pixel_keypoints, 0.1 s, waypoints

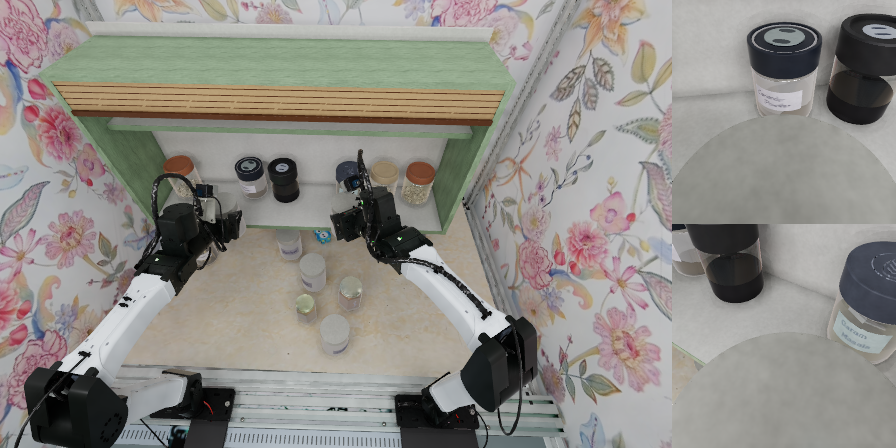R 27 -29 783, -42 -30 86, 88 -36 30, 78. L -295 -30 795, 16 -50 85, 99 13 -11, 77. Camera 891, 0 -63 -78

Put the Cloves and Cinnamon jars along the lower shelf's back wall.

R526494523495482530513471514 L361504520396473520377470515
